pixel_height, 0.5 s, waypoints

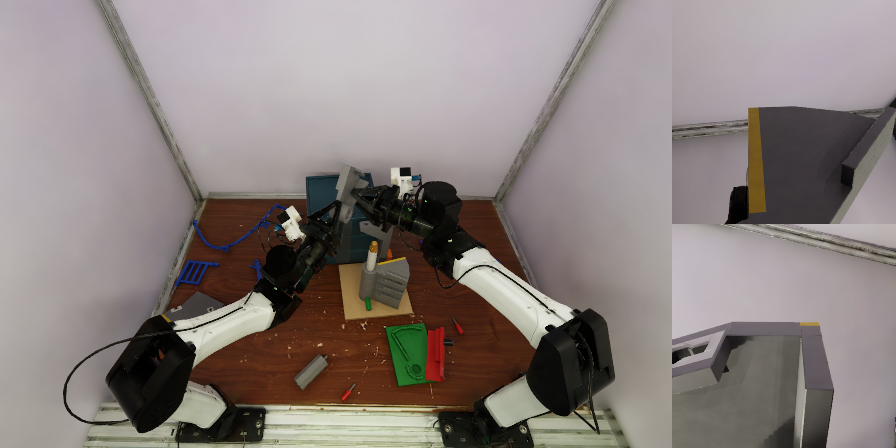R 49 510 510, -84 4 54, 15 98 16, 20. L 5 524 478, 51 -28 81, -20 -96 -21, 42. Camera 874, 0 77 64, 100 0 0

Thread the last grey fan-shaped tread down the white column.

R357197363500500500501 L338210354502500500458
